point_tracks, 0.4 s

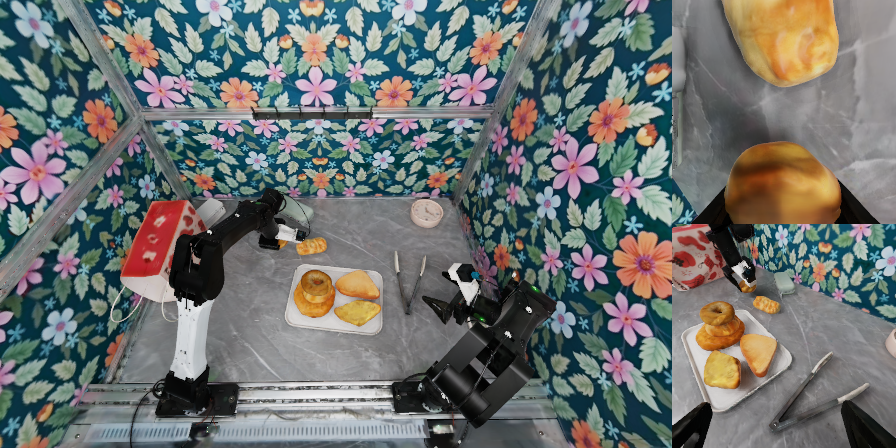R 262 163 731, -67 -28 68, 70 -55 46, 92. L -211 58 1021, 5 39 92, -15 91 -38, 63. Camera 884, 0 -63 -77
0: (485.3, 310.0, 0.649)
1: (425.4, 301.9, 0.705)
2: (448.4, 273.4, 0.756)
10: (268.6, 227.5, 0.910)
11: (274.9, 251.0, 1.005)
12: (280.2, 229.5, 1.036)

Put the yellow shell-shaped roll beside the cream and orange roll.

0: (485.3, 309.9, 0.649)
1: (425.3, 301.9, 0.705)
2: (448.5, 273.3, 0.756)
10: (271.2, 232.1, 0.932)
11: (276.8, 255.1, 1.025)
12: (282.0, 234.6, 1.057)
